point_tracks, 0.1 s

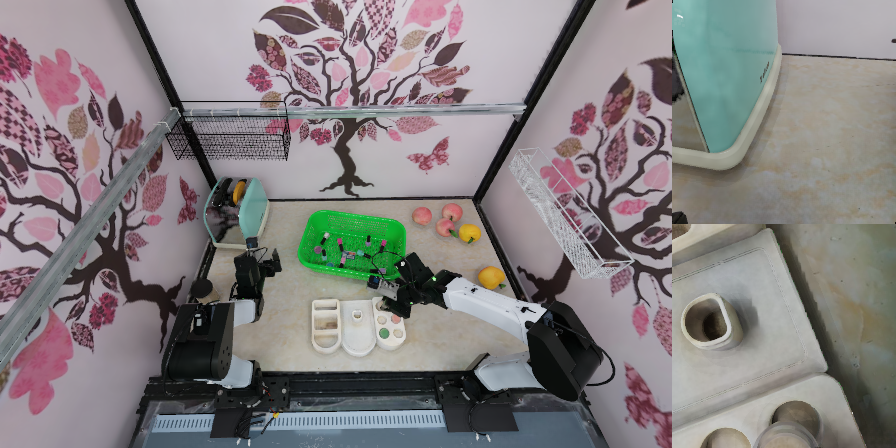R 152 249 844, -47 45 76, 30 -72 62, 27. L -255 100 925, -10 -51 85, 99 -9 6, 94. Camera 887, -1 -64 -76
0: (411.1, 294.0, 0.753)
1: (383.4, 311.0, 0.829)
2: (386.3, 297.4, 0.858)
10: (255.7, 277.5, 0.823)
11: (277.9, 251.8, 0.929)
12: (244.1, 255.2, 0.922)

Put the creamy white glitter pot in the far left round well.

0: (409.8, 295.8, 0.763)
1: (382.1, 310.2, 0.843)
2: (384.7, 298.6, 0.867)
10: (255.6, 277.4, 0.823)
11: (277.9, 251.8, 0.929)
12: (244.0, 255.1, 0.922)
